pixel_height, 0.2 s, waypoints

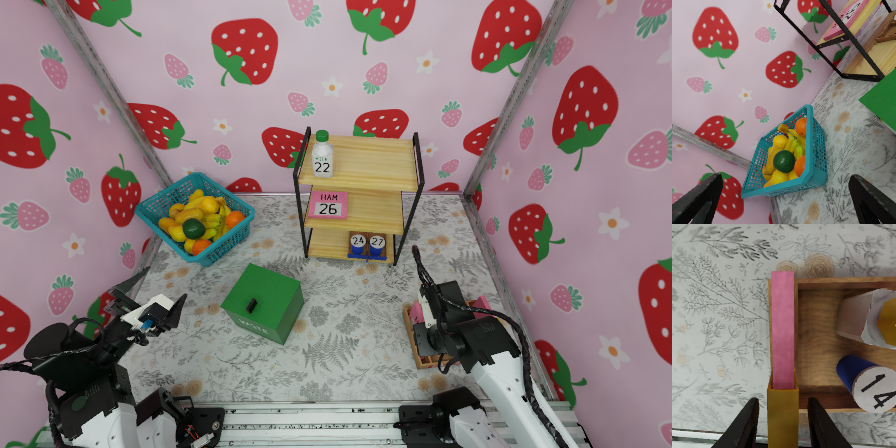R 213 689 216, -3 95 32, 100 0 10, 34. L -368 543 278, 33 9 94, 57 78 -27, 90. Camera 791, 0 77 63, 100 0 0

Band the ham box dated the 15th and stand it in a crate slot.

R442317194515501503536 L164285248500502501501
